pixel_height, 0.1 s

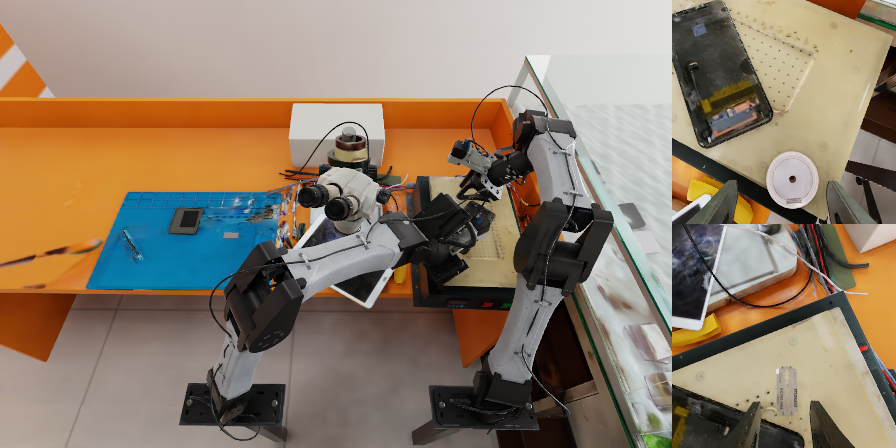R 303 677 566, -51 83 20, 40 2 92, 35. L 239 687 382, 57 78 25, 39 1 -92, 61. Camera 841, -1 82 57, 100 1 0

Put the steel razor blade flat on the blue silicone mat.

R460189165501498502499 L452259158500502498499
